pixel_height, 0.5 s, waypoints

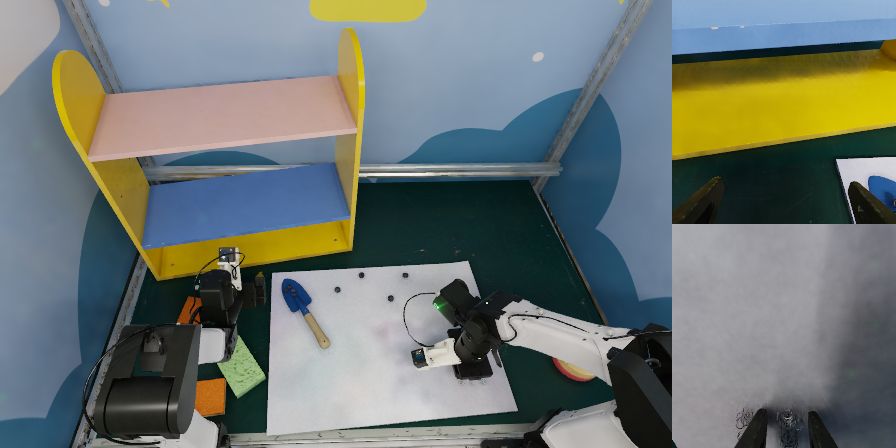R 280 856 308, 1 100 -1, -9 1 100, 27. L -214 808 504, 1 46 89, 100 -3 0, 92. Camera 875, 1 77 64, 100 -2 0

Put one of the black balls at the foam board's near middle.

R458357053501501501497 L240276068
